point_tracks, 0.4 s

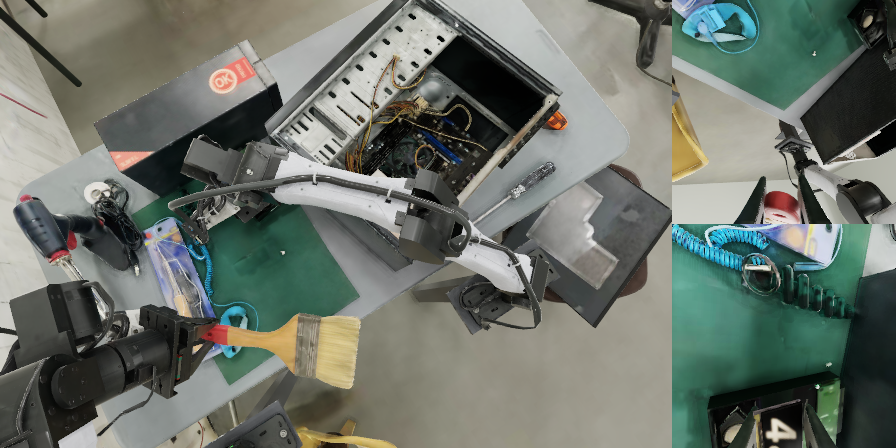R -207 -49 750, -42 11 90, -61 -77 -19, 30. L -179 152 533, 45 -5 89, 13 -98 -12, 20. Camera 796, 0 -20 -98
0: (244.3, 187.8, 0.642)
1: (241.0, 209.2, 0.755)
2: (224.2, 189.6, 0.746)
10: (130.1, 363.5, 0.426)
11: (211.0, 317.6, 0.530)
12: (208.5, 344.5, 0.535)

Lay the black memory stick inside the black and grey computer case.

0: (245.4, 188.1, 0.650)
1: (237.5, 204.4, 0.760)
2: (230.9, 196.7, 0.757)
10: (130.3, 363.4, 0.426)
11: (210.5, 324.3, 0.532)
12: (209.3, 337.7, 0.534)
